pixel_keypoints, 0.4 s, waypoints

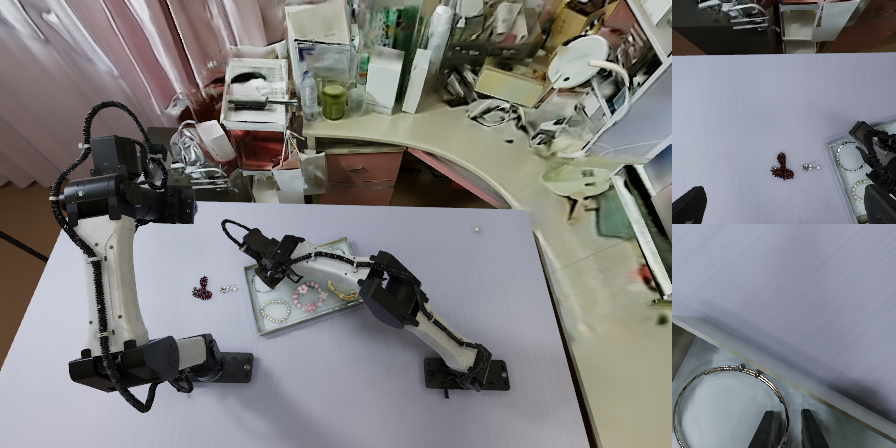R -174 128 1007, -27 23 93, 67 -65 36, 17. L -345 -35 758, -2 1 100, 100 3 2, 94. Camera 967, 1 -48 -88

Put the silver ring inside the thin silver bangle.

R442543425430563432443545436 L307469500365476500308474500
